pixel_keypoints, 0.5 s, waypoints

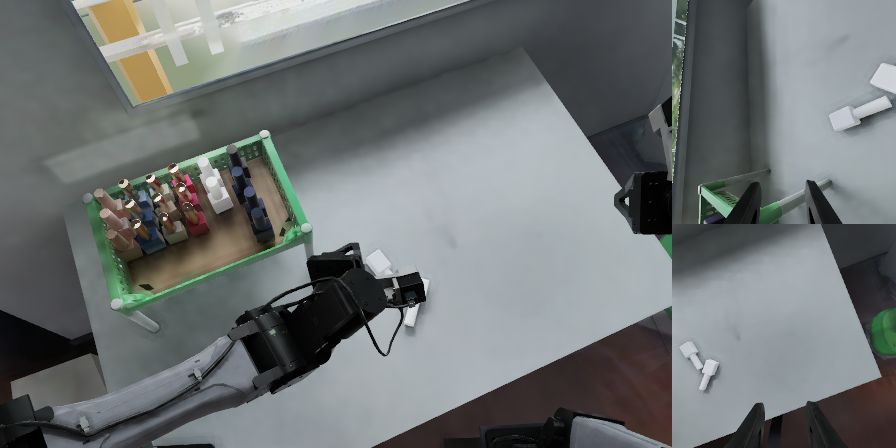R 366 -31 619, -4 -10 99, 100 -3 3, 32. L 29 51 737, 32 -46 83, 21 89 41, 33. Camera 878, 0 -39 -92

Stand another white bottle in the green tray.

R866472500775464500821462500 L535583544540586550553545572
